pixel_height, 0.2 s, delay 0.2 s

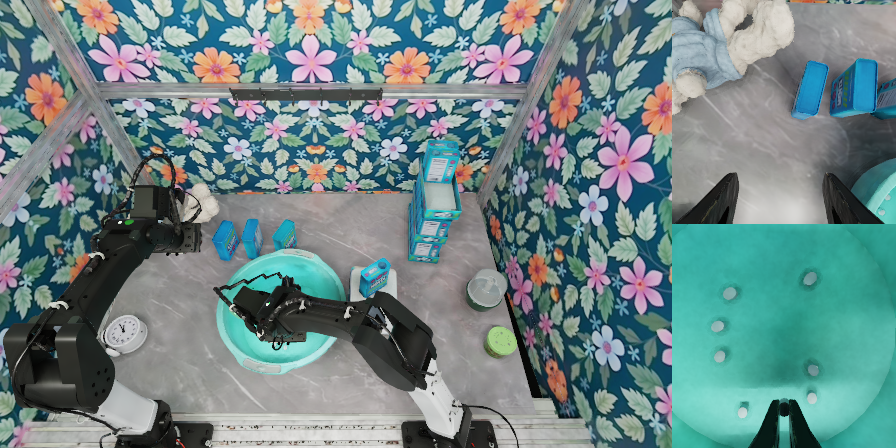R -116 857 349, 0 96 30, 100 0 -2, 8. L -371 709 523, -1 82 57, 100 0 2, 61. Camera 905, 0 78 63, 100 0 0

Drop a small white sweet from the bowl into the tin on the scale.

R319293151519485503495 L187239196500500500499
